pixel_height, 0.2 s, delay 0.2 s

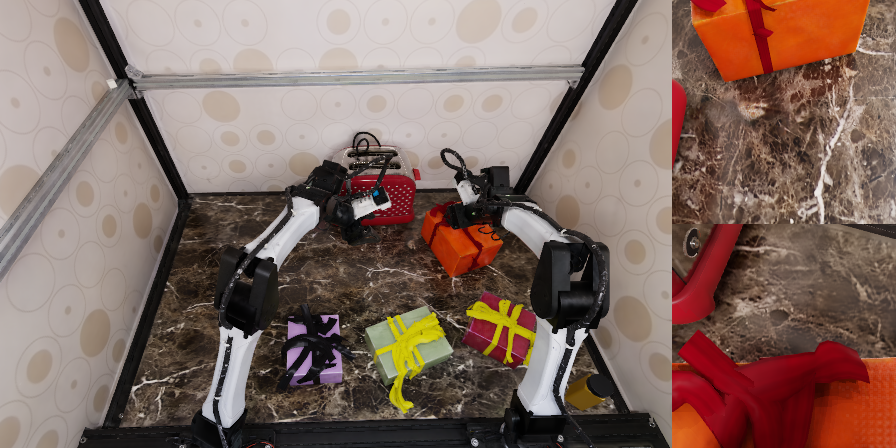R 345 758 670, -20 78 59, 95 0 32, 56. L 95 701 577, 77 63 14, 13 6 -99, 70. Camera 877, 0 77 64, 100 0 0

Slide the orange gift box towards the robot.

R424235096489521500493 L373227176500500500499
